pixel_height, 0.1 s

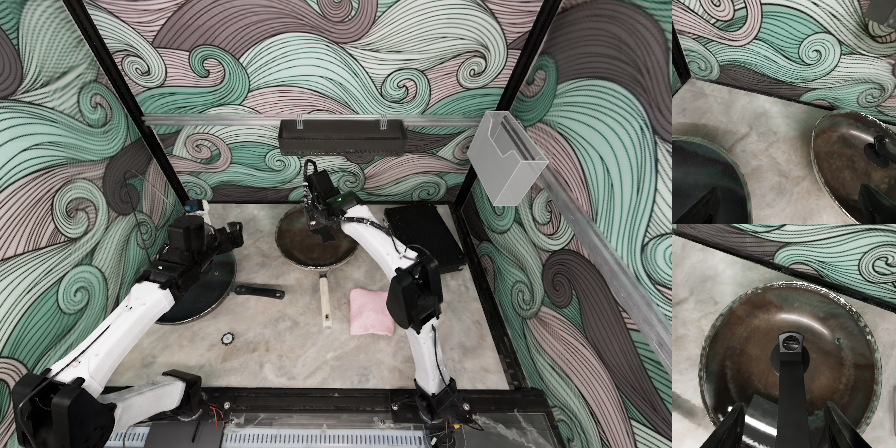R -56 649 597, -24 76 61, 93 0 37, 56. L -316 608 507, 3 44 90, 97 -24 9, 92. Camera 880, -1 76 65, 100 1 0

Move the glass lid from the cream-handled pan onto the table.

R320221221492500497499
